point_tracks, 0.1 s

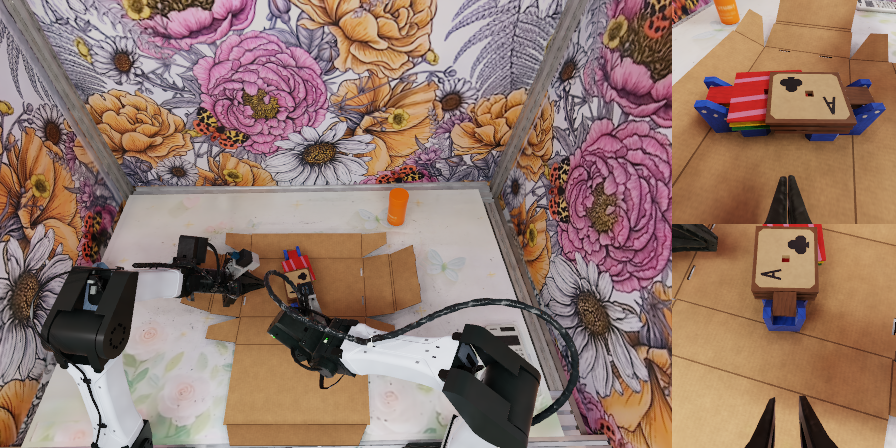R -52 233 853, -15 6 99, 96 -22 16, 17. L -186 149 968, 86 13 50, 25 74 -62, 0. Camera 897, 0 -63 -77
0: (318.4, 344.5, 0.735)
1: (304.0, 333.1, 0.850)
2: (320.7, 328.6, 0.856)
10: (211.6, 281.2, 0.908)
11: (261.3, 287.5, 0.962)
12: (260.2, 280.8, 0.975)

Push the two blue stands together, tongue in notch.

0: (312.6, 340.3, 0.756)
1: (299.2, 328.6, 0.872)
2: (315.2, 324.8, 0.878)
10: (214.6, 268.9, 0.929)
11: (263.0, 280.7, 0.972)
12: (262.6, 274.5, 0.987)
